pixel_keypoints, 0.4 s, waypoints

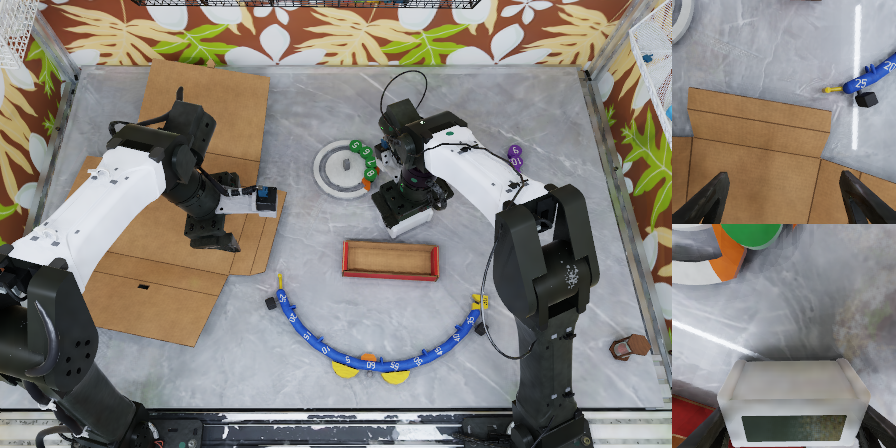R 133 -23 912, 0 41 91, 89 -42 19, 85. L -167 3 815, 34 40 85, -3 91 -41, 75. Camera 854, 0 -41 -91

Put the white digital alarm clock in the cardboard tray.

R586421440557480453592460444 L359455500397545499404463501
